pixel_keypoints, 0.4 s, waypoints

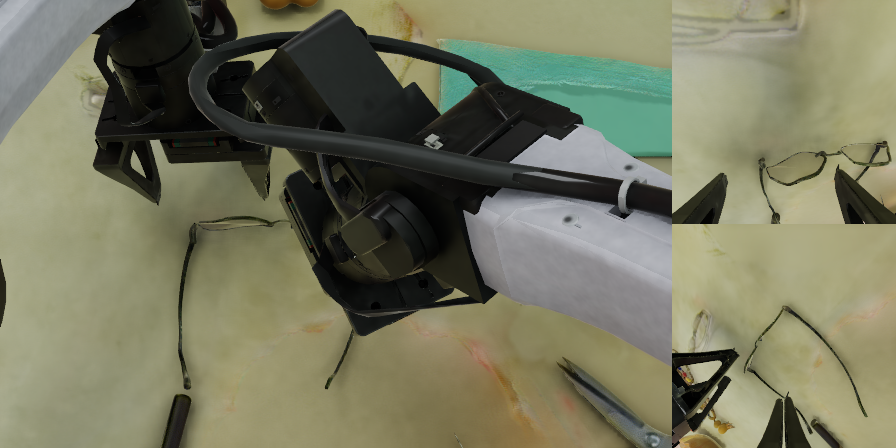R 2 17 691, -19 13 97, 43 90 -3, 0. L -94 -29 776, 16 61 78, 98 -4 -18, 76. Camera 700, 0 -51 -86

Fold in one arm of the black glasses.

R544497500495510500508550500 L330260501439432501319443501
